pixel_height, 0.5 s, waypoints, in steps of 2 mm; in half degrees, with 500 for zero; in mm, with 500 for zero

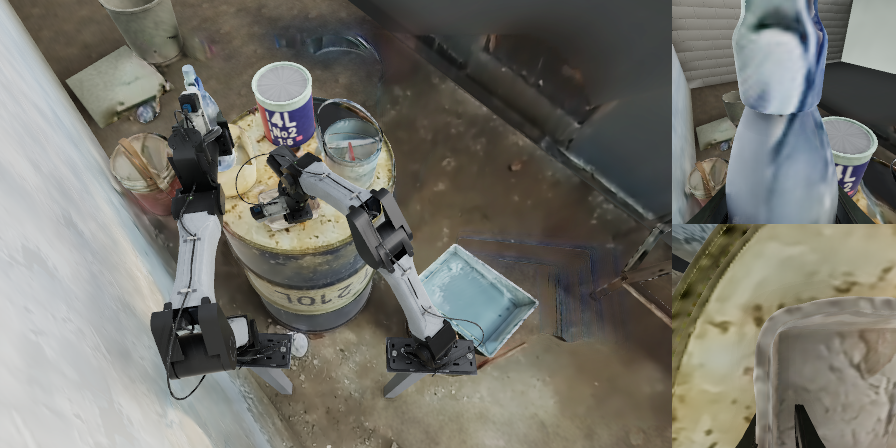R -128 950 529, -26 97 2, -35 -11 93, 20. L -279 639 601, -14 10 99, 99 0 14, 61. Camera 1861, 0 88 47, 100 0 0

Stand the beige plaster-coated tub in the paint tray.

R292220455498500498480 L206117611500500500460
